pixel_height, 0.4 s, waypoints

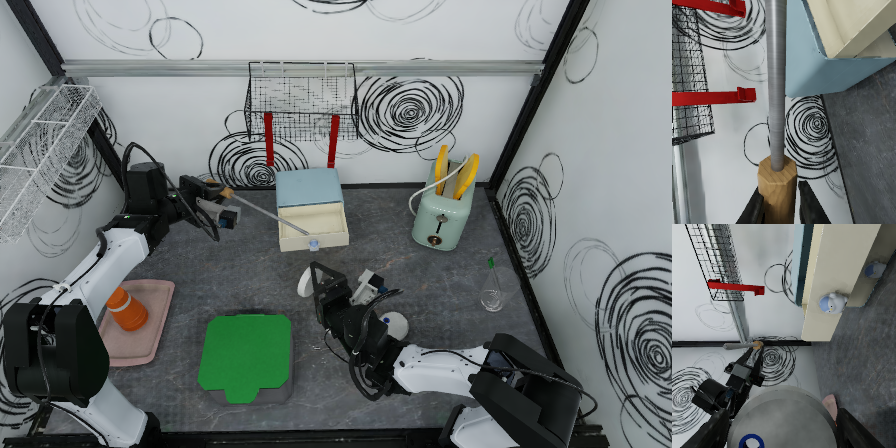R -32 696 423, -50 5 86, 3 100 -4, 73. L -258 637 617, 51 39 77, -20 92 -34, 22. Camera 895, 1 77 63, 100 -1 0

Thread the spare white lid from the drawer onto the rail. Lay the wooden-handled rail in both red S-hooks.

R317275218505500505487 L221188267506502499478
